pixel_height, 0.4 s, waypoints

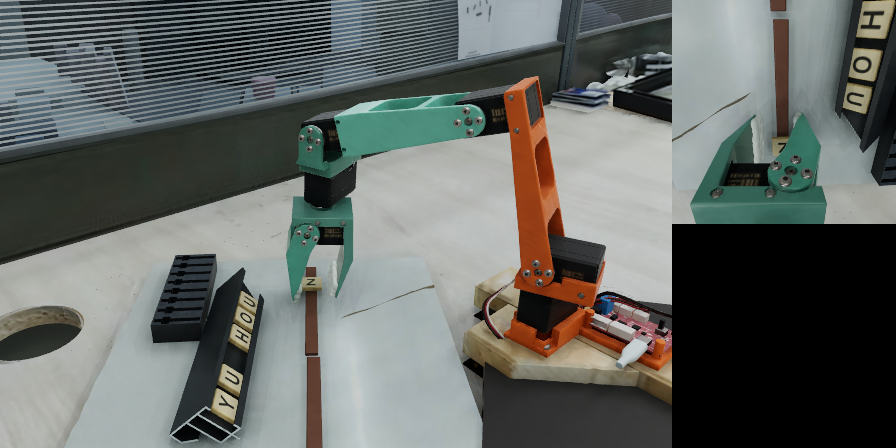R -24 262 462, -4 100 6, -100 -4 -3, 21. Camera 298, 0 42 91, 100 1 0

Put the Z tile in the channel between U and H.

R307286027499500499487
